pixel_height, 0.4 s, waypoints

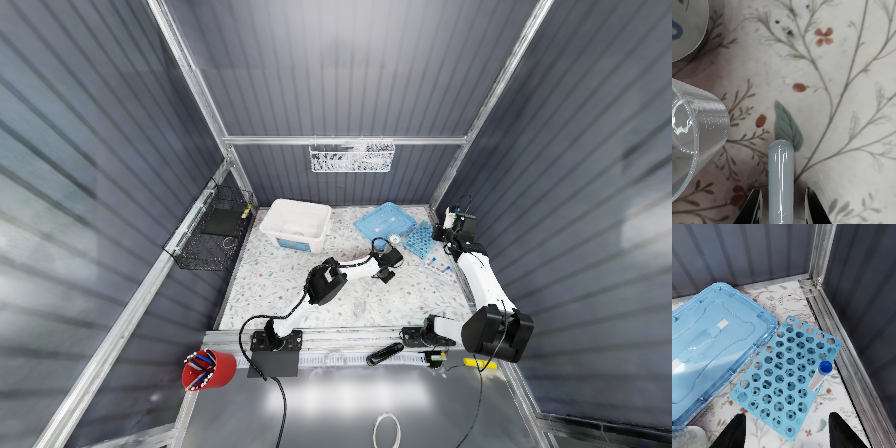R 456 653 506, 19 57 80, 97 1 -23, 49. L 239 886 402, 33 91 25, 60 0 -80, 25. Camera 902, 0 77 63, 100 0 0

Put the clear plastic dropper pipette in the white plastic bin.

R440229249500502500501 L385274016499500500483
